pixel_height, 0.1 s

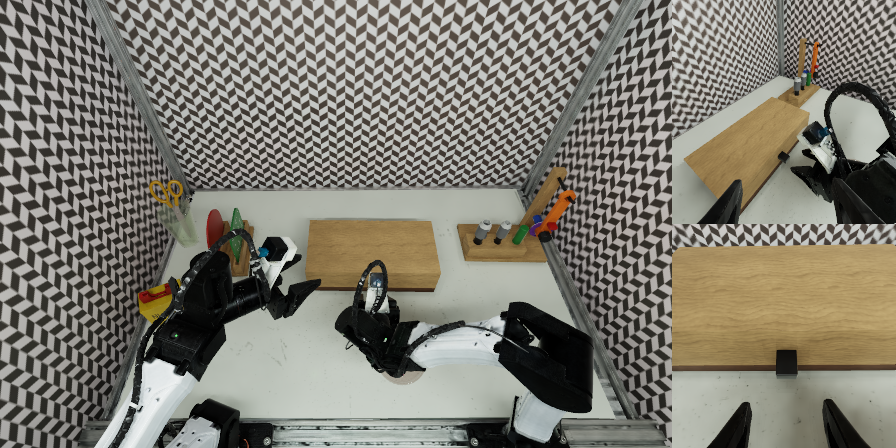R 78 788 408, 2 48 88, 100 -2 -1, 50. L -68 574 355, 79 26 56, 58 1 -82, 64. Camera 879, -1 77 63, 100 2 0

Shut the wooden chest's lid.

R377298125501502501501 L305271305500500500501
